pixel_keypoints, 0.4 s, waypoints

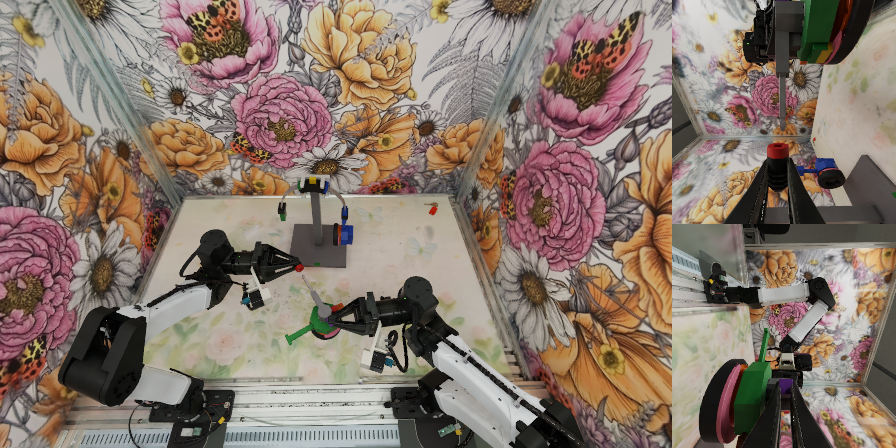R -2 210 649, -99 11 -8, -1 -65 -76, 11. L -107 98 740, 100 0 0, 0 65 76, 19. Camera 887, 0 -64 -77

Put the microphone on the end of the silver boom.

R552631502498641500499636513 L412561505460562498459556517
